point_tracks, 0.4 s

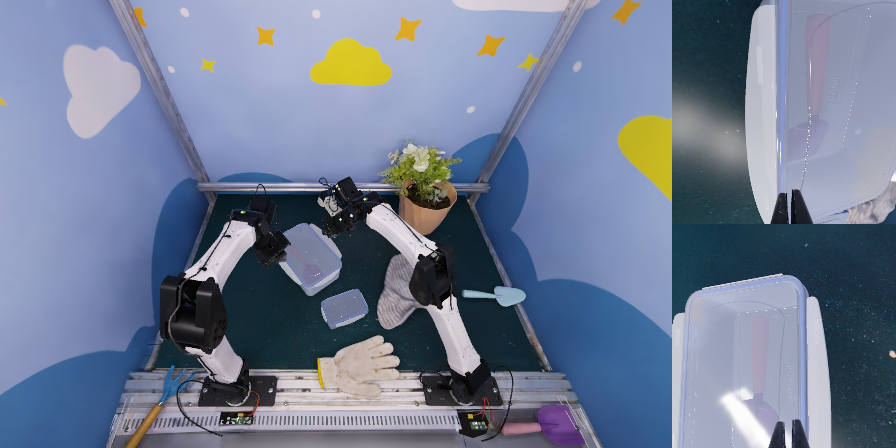R -36 25 924, -56 35 75, 74 -21 65, 0. L -166 108 865, 25 47 85, 75 -65 13, 0. Camera 876, 1 -64 -77
0: (346.2, 218.6, 0.834)
1: (322.9, 232.2, 0.918)
2: (327.4, 230.9, 0.931)
10: (265.4, 242.7, 0.763)
11: (285.8, 256.1, 0.866)
12: (280.9, 260.3, 0.864)

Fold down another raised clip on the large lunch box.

0: (345.8, 221.7, 0.842)
1: (323.5, 236.5, 0.925)
2: (328.0, 235.2, 0.938)
10: (265.2, 242.5, 0.763)
11: (285.2, 255.8, 0.867)
12: (280.3, 260.0, 0.864)
